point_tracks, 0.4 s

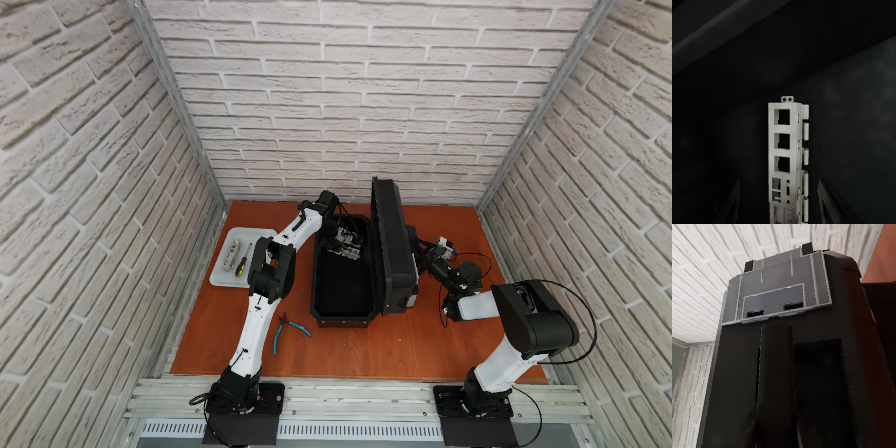R 239 57 839, -61 -69 39, -24 63 74, 22. L 24 75 999, 45 48 76, -34 87 -35, 55. Camera 884, 2 -64 -77
0: (441.9, 271.2, 0.792)
1: (415.5, 238.2, 0.823)
2: (409.5, 246.1, 0.854)
10: (327.1, 229.4, 0.909)
11: (339.2, 253.4, 0.986)
12: (345.8, 235.3, 1.012)

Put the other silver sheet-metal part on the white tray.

0: (441.9, 271.1, 0.792)
1: (413.8, 240.2, 0.831)
2: (411.0, 244.0, 0.846)
10: (327.7, 230.0, 0.910)
11: (339.8, 254.4, 0.986)
12: (346.6, 236.2, 1.012)
